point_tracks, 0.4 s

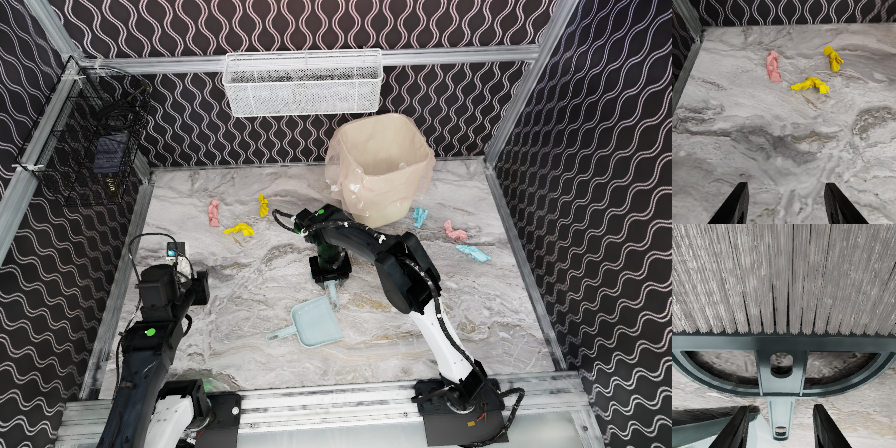R -12 162 1031, 4 72 70, 98 -16 11, 41. L -333 116 894, -5 -36 93, 100 -5 4, 50. Camera 974, 0 -55 -83
0: (329.3, 254.8, 0.947)
1: (320.5, 286.1, 1.027)
2: (342.6, 282.1, 1.034)
10: (176.4, 301.7, 0.782)
11: (209.0, 272.8, 0.895)
12: (178.6, 274.3, 0.893)

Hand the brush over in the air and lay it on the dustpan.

0: (329.0, 257.3, 0.956)
1: (324.4, 287.7, 1.037)
2: (339.0, 285.1, 1.041)
10: (176.5, 301.6, 0.782)
11: (209.0, 272.8, 0.895)
12: (178.7, 274.3, 0.892)
